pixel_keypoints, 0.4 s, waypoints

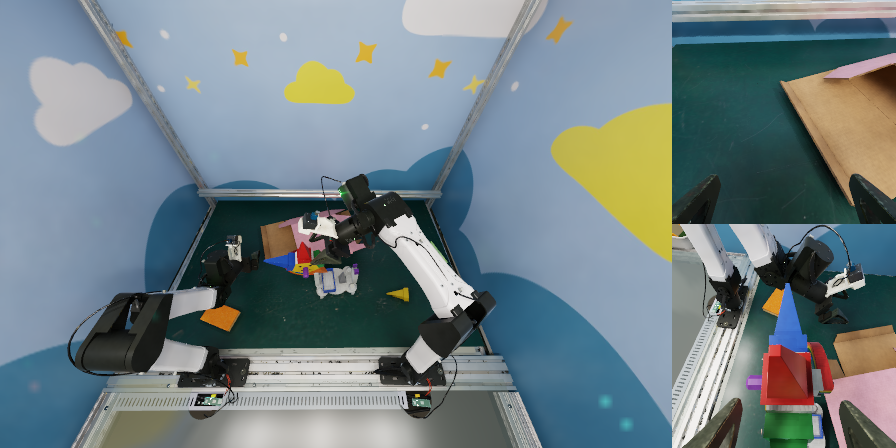R -58 69 558, -79 47 40, -15 -78 61, 65. L -359 112 832, 4 -42 91, 100 3 -3, 92. Camera 800, 2 -63 -78

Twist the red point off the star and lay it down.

R506517505470569497468522500 L396569500
